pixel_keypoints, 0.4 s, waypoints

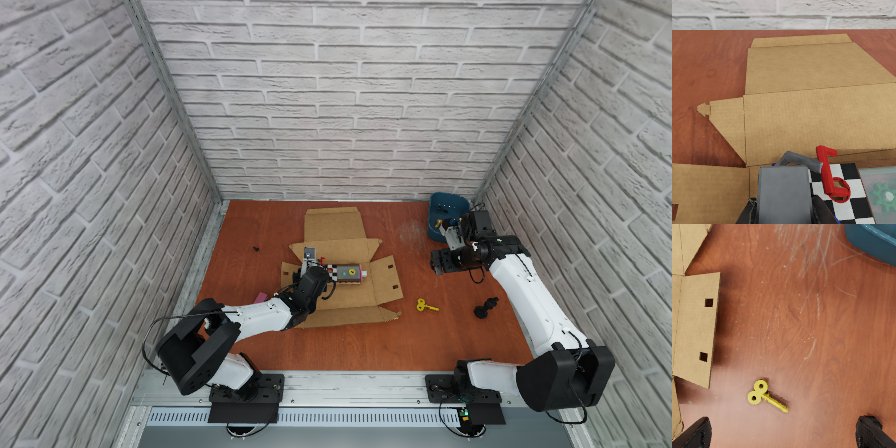R 328 115 811, -9 25 96, 98 -13 12, 85. L -74 144 895, 2 -39 92, 100 2 -1, 26. Camera 901, 1 -63 -78

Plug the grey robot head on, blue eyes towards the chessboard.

R631549500591561499626553500 L474598511481562508470563506
